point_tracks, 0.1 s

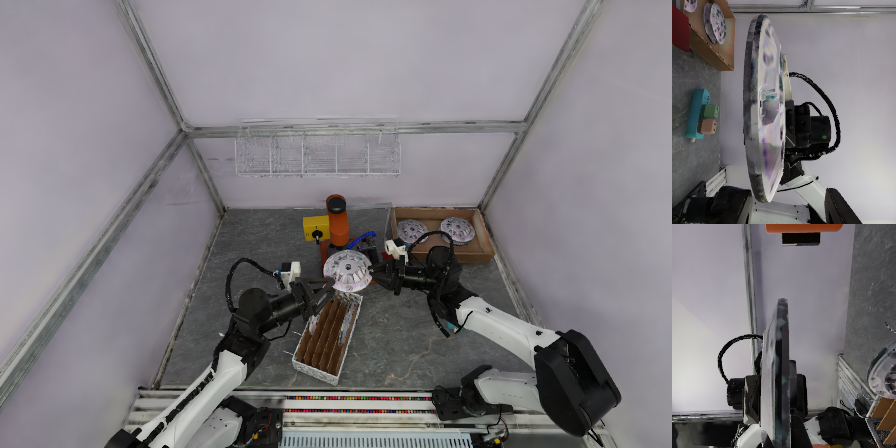R 85 125 720, -98 -11 15, 4 67 74, 6. L -16 157 675, 89 -36 29, -2 -66 -76, 41. Camera 882, -2 -66 -75
0: (414.9, 277.8, 0.703)
1: (368.4, 268.7, 0.711)
2: (367.9, 274.1, 0.730)
10: (283.6, 309.7, 0.640)
11: (329.0, 281.5, 0.652)
12: (329.9, 293.5, 0.698)

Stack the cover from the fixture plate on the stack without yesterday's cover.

0: (437.2, 275.4, 0.706)
1: (390.6, 267.0, 0.715)
2: (389.7, 271.1, 0.730)
10: (272.5, 317.9, 0.630)
11: (319.2, 289.4, 0.652)
12: (318.2, 300.8, 0.699)
